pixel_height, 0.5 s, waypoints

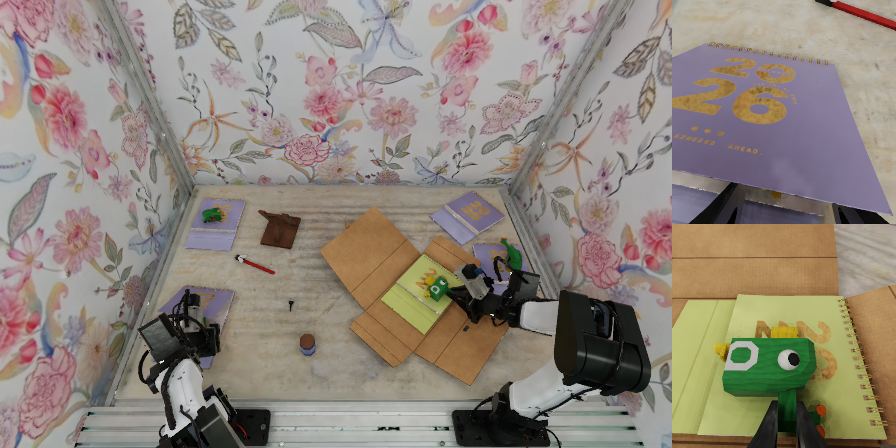R 327 840 453, -62 53 58, 68 1 73, 11. L -324 841 347, -3 73 69, 100 -2 7, 59. Camera 878, 1 77 64, 100 -1 0

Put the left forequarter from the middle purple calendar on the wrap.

R452293036500502500513 L198324035499476502501
